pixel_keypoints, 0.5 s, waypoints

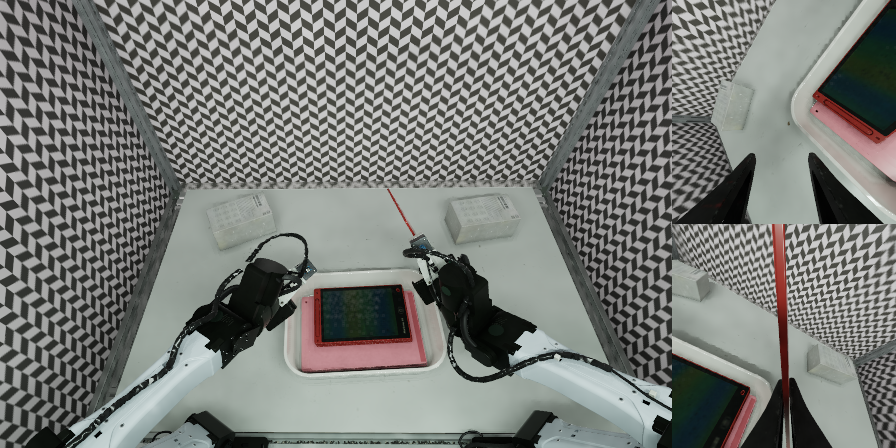R 189 66 793, -14 -53 84, 85 -50 -17, 5. L -124 137 804, 9 -11 99, 62 78 3, 53. Camera 882, -2 -63 -78

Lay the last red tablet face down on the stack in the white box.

R575637427559587452564576449 L391621505425601504395569499
